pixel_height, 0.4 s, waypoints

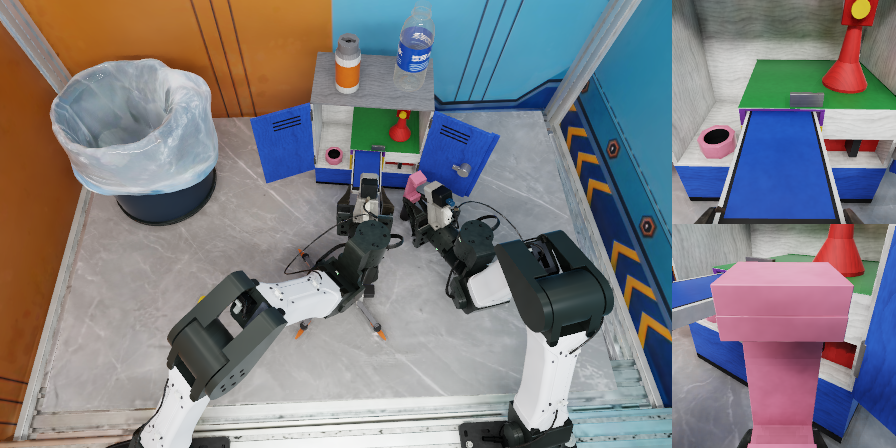R 162 778 469, -51 8 86, 86 0 51, 26. L 60 728 458, 7 13 99, 100 1 -8, 60. Camera 860, 0 88 47, 100 0 0

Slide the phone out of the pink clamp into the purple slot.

R412205062493502498490 L366186131499502499489
